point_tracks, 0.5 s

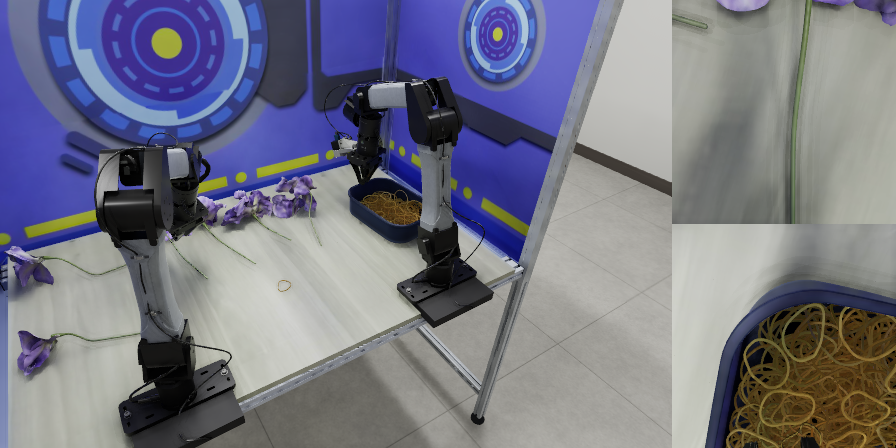R 79 -126 1287, -6 80 60, 60 -45 66, 19. L -372 24 1093, -30 59 75, 65 -44 62, 26. Camera 765, 0 -82 -58
0: (368.2, 140.7, 1.215)
1: (360.0, 182.0, 1.275)
2: (367.8, 176.7, 1.300)
10: (183.1, 202.4, 1.004)
11: (188.6, 229.6, 1.108)
12: (172.1, 238.4, 1.079)

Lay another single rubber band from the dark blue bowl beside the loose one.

0: (371.0, 148.9, 1.257)
1: (363.0, 188.4, 1.318)
2: (371.1, 183.2, 1.342)
10: (186.4, 216.6, 1.027)
11: (194.5, 243.1, 1.131)
12: (176.9, 251.3, 1.104)
